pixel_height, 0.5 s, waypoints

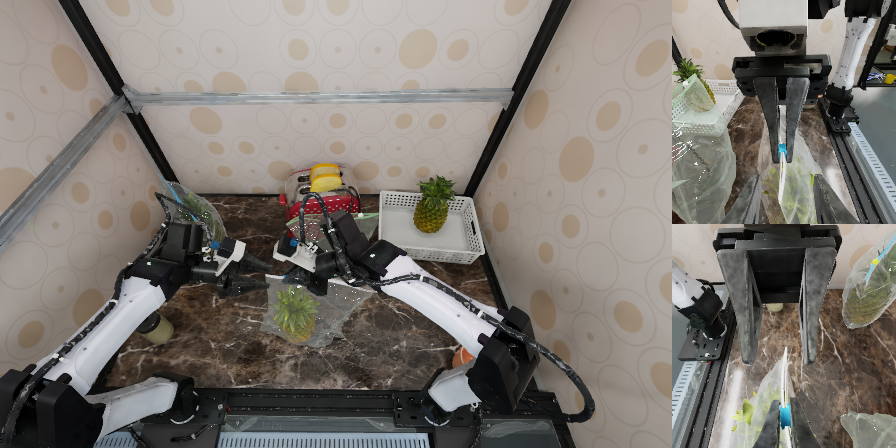R -113 603 340, -85 53 1, 3 2 100, 8. L -164 590 338, 98 22 -2, -2 1 -100, 39. Camera 878, -1 77 64, 100 1 0

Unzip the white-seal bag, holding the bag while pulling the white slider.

R288278277499500500492 L270278278499500500491
